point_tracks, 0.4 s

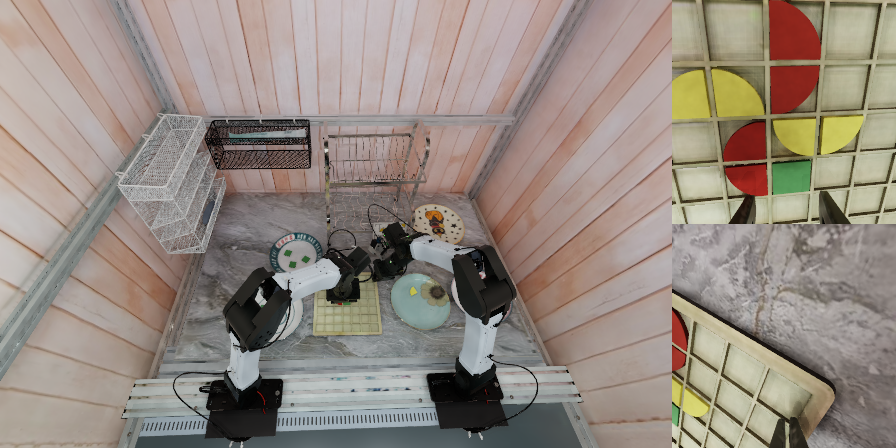R 138 193 962, -46 58 68, 83 1 55, 2. L 30 245 899, 11 54 84, 99 -8 -8, 35. Camera 892, 1 -62 -78
0: (395.6, 262.3, 0.880)
1: (372.7, 279.0, 0.956)
2: (377.4, 278.3, 0.968)
10: (341.8, 285.4, 0.799)
11: (353.4, 297.6, 0.897)
12: (336.9, 298.6, 0.901)

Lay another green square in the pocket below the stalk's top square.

0: (396.2, 266.5, 0.892)
1: (376.1, 284.1, 0.969)
2: (380.8, 283.4, 0.979)
10: (323.2, 260.4, 0.790)
11: (337.2, 275.6, 0.888)
12: (321.3, 273.3, 0.899)
